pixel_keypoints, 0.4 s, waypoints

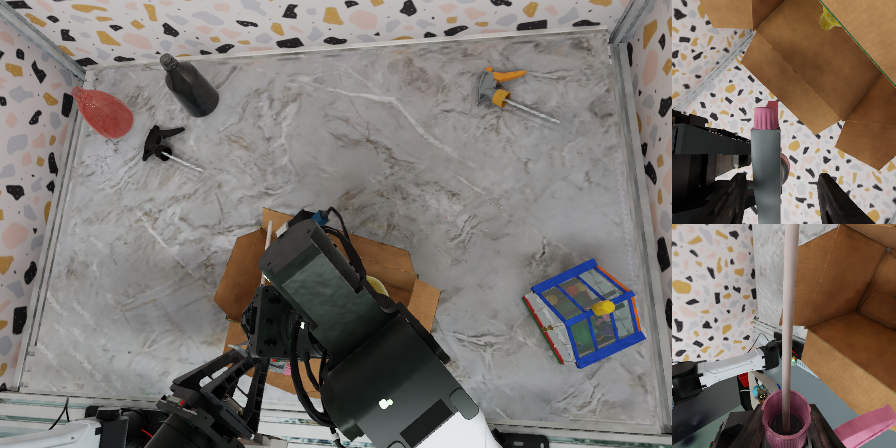R -84 108 524, -61 12 78, 79 19 59, 30. L -98 151 520, 51 -66 56, -63 15 76, 49. Camera 844, -17 -27 -95

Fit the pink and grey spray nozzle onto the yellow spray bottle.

R489651500418644517434645483 L342845498407695495435702499
